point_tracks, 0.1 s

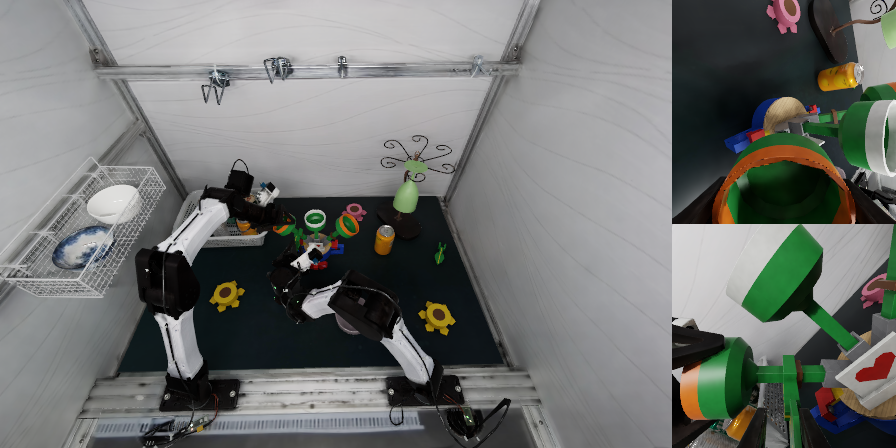R -132 71 888, 6 -76 65, 61 54 58, 21. L -170 -1 892, 68 27 68, 73 -19 -65, 75. Camera 882, 0 -65 -76
0: (289.0, 278.7, 0.810)
1: (290.9, 242.6, 0.876)
2: (299.7, 248.8, 0.900)
10: (251.1, 212.7, 0.810)
11: (293.0, 220.9, 0.861)
12: (275.3, 226.5, 0.923)

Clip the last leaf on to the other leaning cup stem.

0: (289.6, 282.4, 0.798)
1: (292.1, 245.3, 0.863)
2: (301.1, 251.8, 0.887)
10: (251.0, 213.2, 0.811)
11: (288.8, 222.7, 0.876)
12: (278.7, 226.0, 0.910)
